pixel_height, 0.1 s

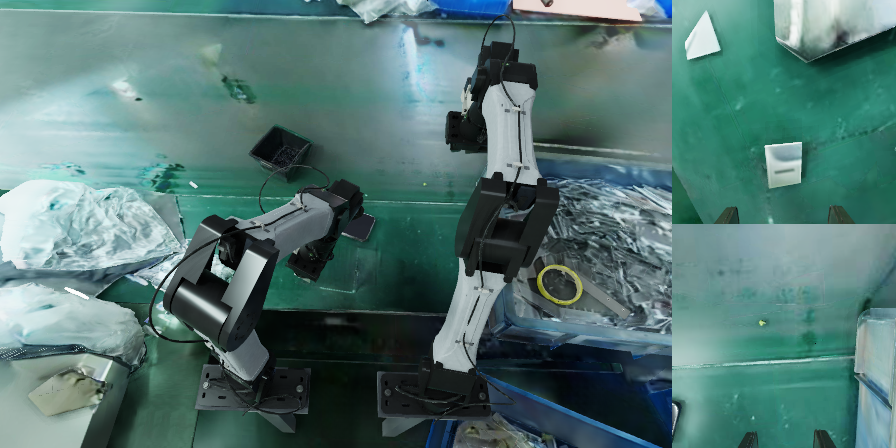R 266 637 583, 1 95 31, 100 2 -9, 29. L -61 776 377, -24 97 10, 41 1 91, 45. Camera 835, 0 85 53, 100 0 0

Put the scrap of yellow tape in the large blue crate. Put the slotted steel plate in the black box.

R448149170495501498501 L304265060500500500499
